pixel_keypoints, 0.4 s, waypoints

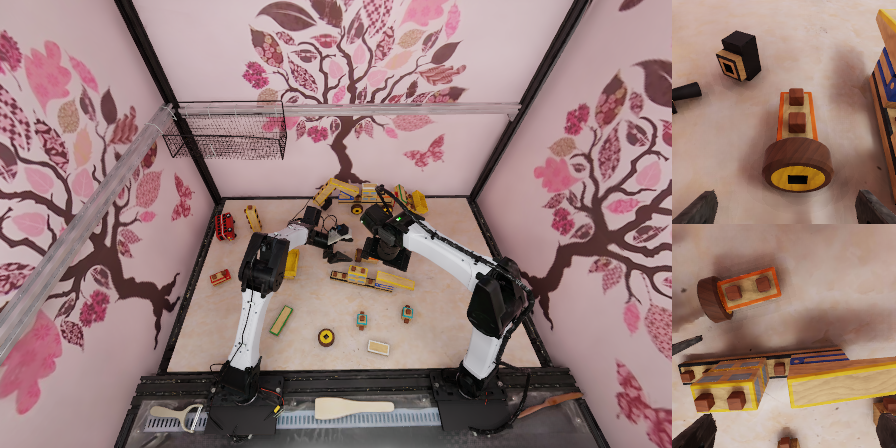R 150 116 860, 2 43 90, 94 29 -16, 90. L 48 93 1005, 90 32 31, -8 80 -60, 79. Camera 887, 0 -63 -77

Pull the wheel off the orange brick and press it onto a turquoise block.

R553534500529545501565564499 L484527507513561496514524507
